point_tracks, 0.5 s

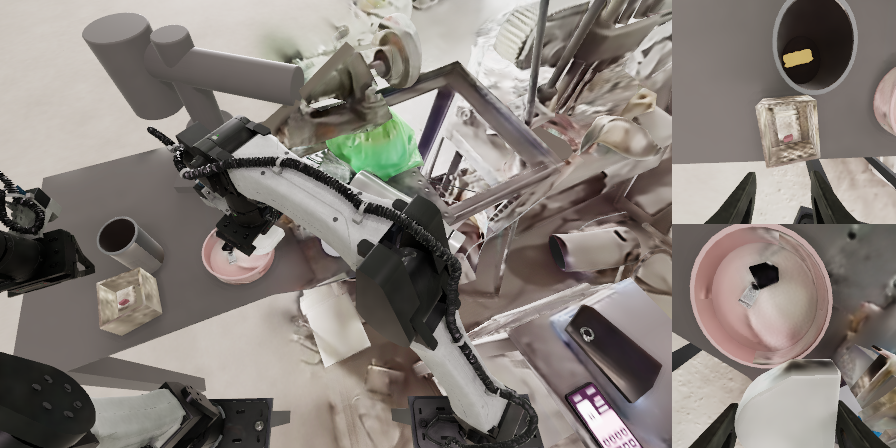R -148 20 570, -10 43 90, 51 -75 42, 67. L -425 78 486, -5 33 94, 94 -29 16, 39. Camera 623, -1 -53 -85
0: (248.0, 203.1, 0.462)
1: (243.5, 252.5, 0.551)
2: (271.8, 217.4, 0.588)
10: (-0.6, 255.3, 0.373)
11: (93.3, 266.5, 0.490)
12: (53.9, 278.0, 0.481)

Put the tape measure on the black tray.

0: (294.7, 211.1, 0.423)
1: (279.3, 256.4, 0.517)
2: (306.1, 224.5, 0.548)
10: (69.0, 232.2, 0.409)
11: (143.3, 250.9, 0.524)
12: (107.8, 256.1, 0.520)
